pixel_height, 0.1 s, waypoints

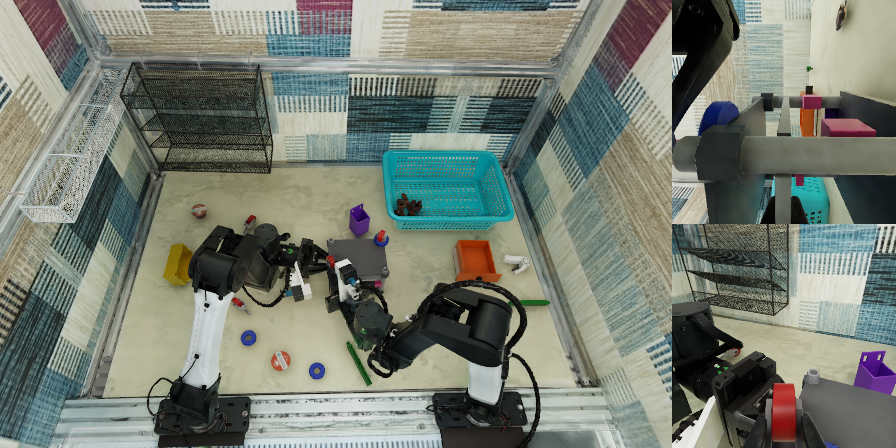R 6 832 455, -41 0 91, 91 1 41, 20. L 9 901 506, 99 0 -17, 0 100 1, 6. Camera 982, 1 82 57, 100 -1 0

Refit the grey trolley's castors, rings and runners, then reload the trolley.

R334269141500501500480 L331262074497496501494
